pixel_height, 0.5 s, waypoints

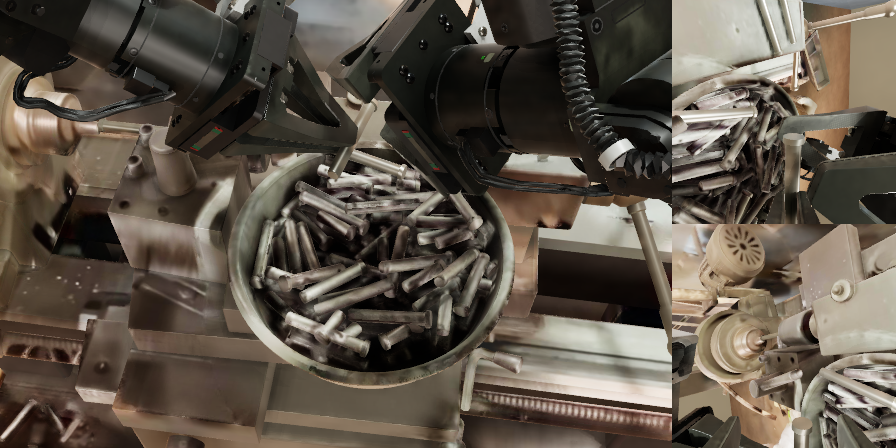R 16 387 362, -56 60 57, 59 77 -23, 55. L -8 390 336, 79 61 -4, 59 -78 -20, 7. Camera 683, -1 83 56, 100 2 0

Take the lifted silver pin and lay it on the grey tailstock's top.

R365098295500500501501 L334129296501500499493
